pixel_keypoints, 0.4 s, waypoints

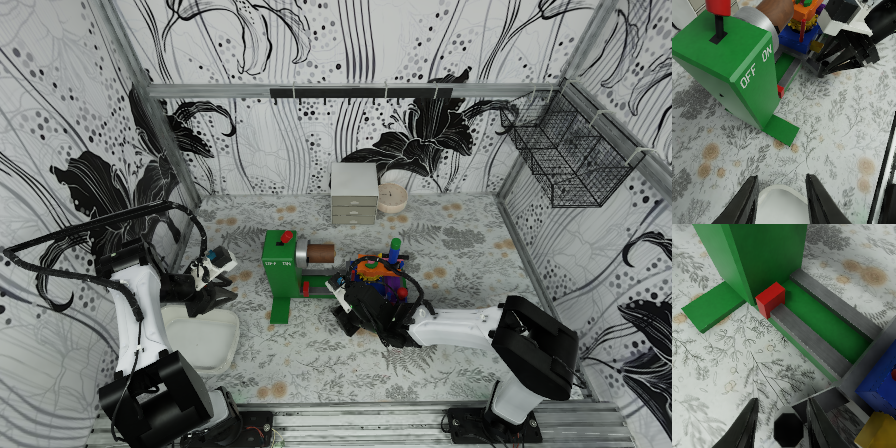R 9 221 865, -52 3 85, 71 -54 45, 38. L -243 148 732, 63 19 76, 48 68 -56, 33. Camera 884, 0 -64 -77

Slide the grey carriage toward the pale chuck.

R531641517498640516515616519 L340595500397610502390586497
